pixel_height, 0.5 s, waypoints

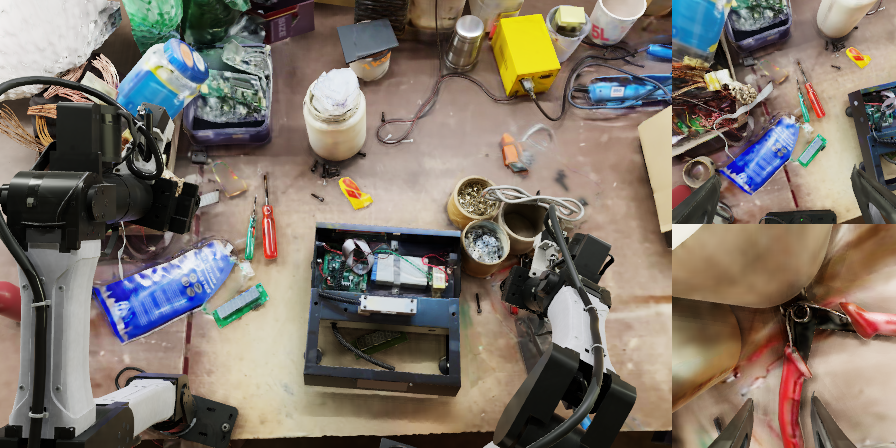R 324 1001 266, -9 94 34, 94 20 -28, 39. L -239 711 322, 14 89 44, 96 -1 -27, 92. Camera 1019, 0 93 36, 100 0 0

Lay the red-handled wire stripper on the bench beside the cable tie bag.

R515290015500500500474 L162194308
